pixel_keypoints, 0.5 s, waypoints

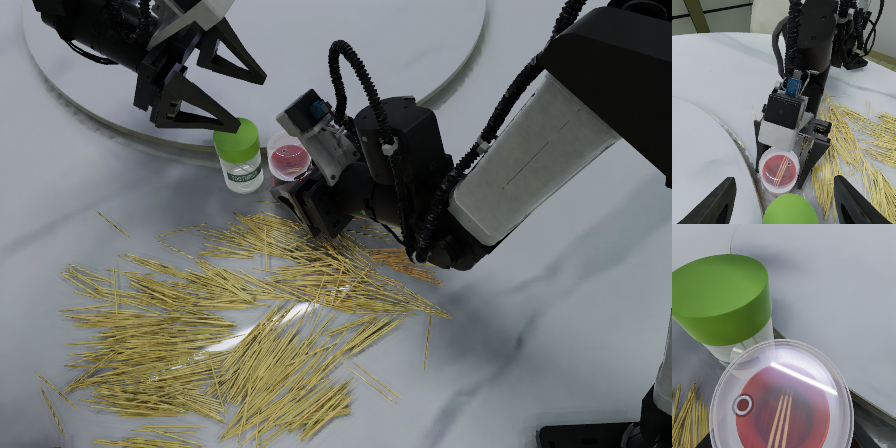R -47 -57 640, -71 -20 67, 60 -67 44, 62. L -95 -128 546, 87 45 20, -28 79 -54, 69. Camera 531, 2 -53 -85

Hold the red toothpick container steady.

R537453500443457504479402496 L294219498389354502420271497
